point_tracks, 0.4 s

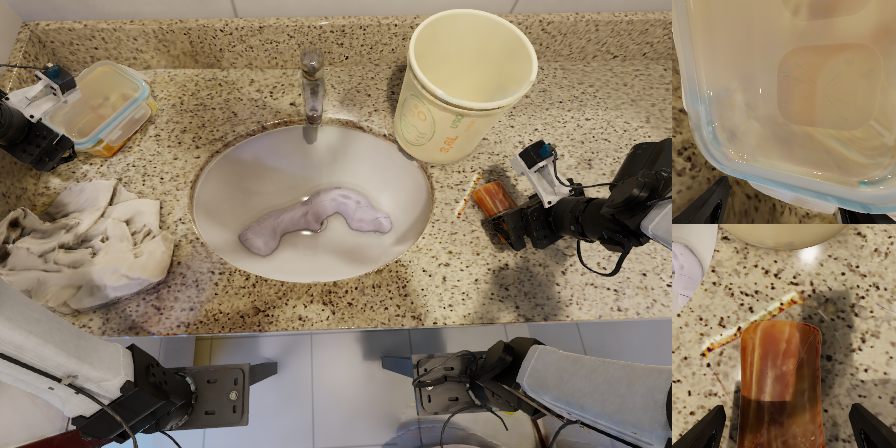R 310 -22 579, -25 -11 96, 88 -43 18, 88. L -498 -143 583, -19 0 98, 78 61 15, 79. Camera 564, 2 -35 -94
0: (581.6, 217.7, 0.464)
1: (490.3, 225.2, 0.570)
2: (539.7, 198.3, 0.589)
10: (-7.5, 120.3, 0.465)
11: (74.4, 159.5, 0.590)
12: (23.0, 122.9, 0.575)

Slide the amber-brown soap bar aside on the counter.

0: (576.6, 222.0, 0.469)
1: (495.9, 224.1, 0.578)
2: (527.7, 207.3, 0.591)
10: (1.4, 126.5, 0.476)
11: (75.2, 162.9, 0.599)
12: (32.5, 132.7, 0.587)
